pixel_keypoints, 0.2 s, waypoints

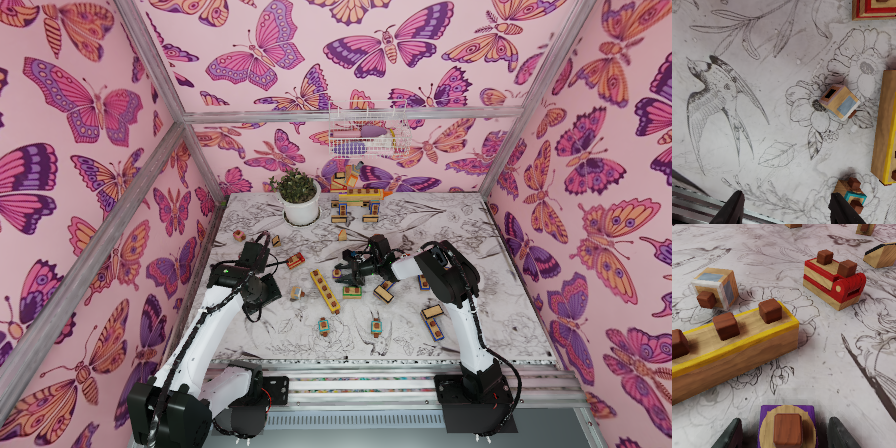R 8 177 1002, -92 25 30, -1 -78 62, 49. L -197 213 807, 6 40 92, 86 -48 15, 48. Camera 908, -2 -62 -79

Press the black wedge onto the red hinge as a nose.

R537562486505588483505558492 L418592515446593510421609520
